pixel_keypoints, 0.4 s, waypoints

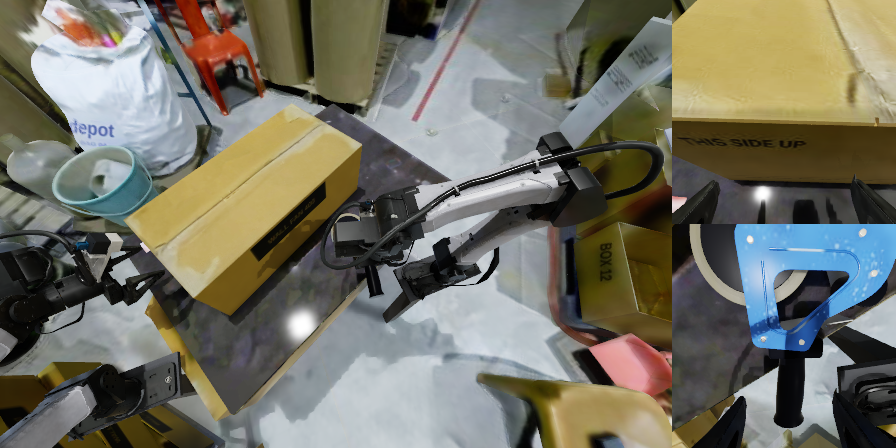R 88 80 635, -3 31 95, 98 -19 9, 62. L -433 86 585, 55 -32 77, 77 55 -32, 91. Camera 700, 0 -49 -87

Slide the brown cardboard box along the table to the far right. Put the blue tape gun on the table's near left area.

R544536543518556536551545536 L243597500326580498299534502
